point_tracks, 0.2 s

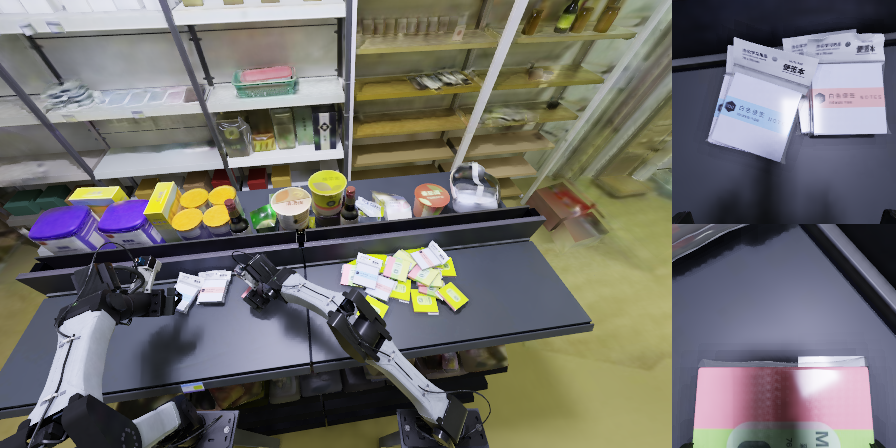R -261 231 909, -51 32 80, 48 -67 57, 76. L -476 204 743, 0 13 99, 100 -2 0, 90. Camera 854, -1 -65 -76
0: (269.5, 287.8, 0.813)
1: (249.1, 304.4, 0.882)
2: (267.4, 281.3, 0.937)
10: (129.5, 305.8, 0.624)
11: (182.8, 297.8, 0.743)
12: (142.8, 298.7, 0.743)

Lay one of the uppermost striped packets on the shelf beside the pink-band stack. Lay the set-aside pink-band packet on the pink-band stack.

0: (268.2, 288.3, 0.816)
1: (251.8, 298.9, 0.897)
2: (262.5, 285.9, 0.928)
10: (129.6, 306.0, 0.624)
11: (182.8, 297.9, 0.743)
12: (142.7, 298.7, 0.743)
